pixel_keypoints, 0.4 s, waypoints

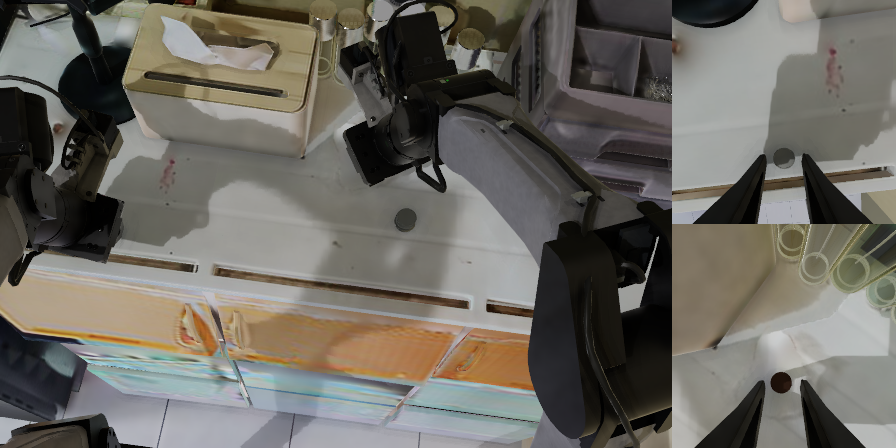R 45 -88 793, -25 4 97, 87 -42 24, 39. L -270 3 737, 4 9 100, 97 25 -6, 40. Camera 706, 6 -40 -92

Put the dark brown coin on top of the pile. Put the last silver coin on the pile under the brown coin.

R570371509517410508554384507 L217493510289517508244499508
